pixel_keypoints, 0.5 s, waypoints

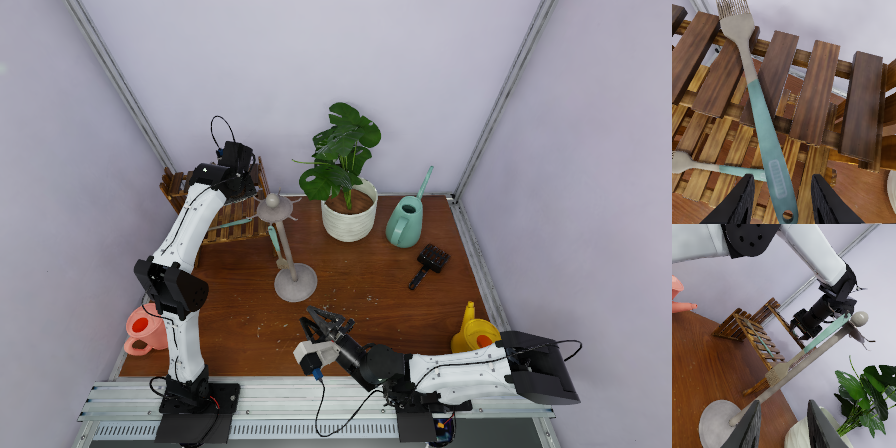R -61 205 630, -76 -59 29, 50 -80 -33, 34. L -301 -99 865, -27 -1 96, 90 -36 25, 42. Camera 892, -1 -62 -78

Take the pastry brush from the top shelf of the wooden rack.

R514695499466650501479622498 L399446500405450494399454506
